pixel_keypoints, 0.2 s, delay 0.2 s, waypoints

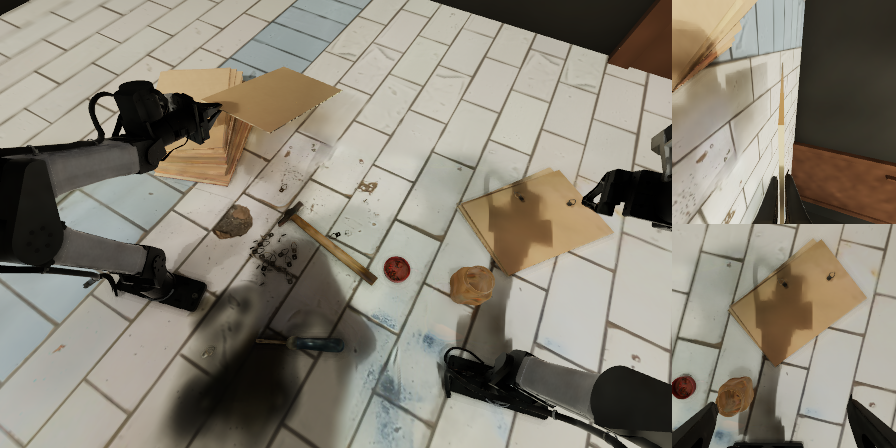R 450 -27 491, 11 2 99, 96 25 -11, 92. L -286 -279 747, 50 -58 64, 14 -68 -72, 4. Camera 721, 2 -47 -88

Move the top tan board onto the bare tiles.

R858464500 L391316552442310519441318513
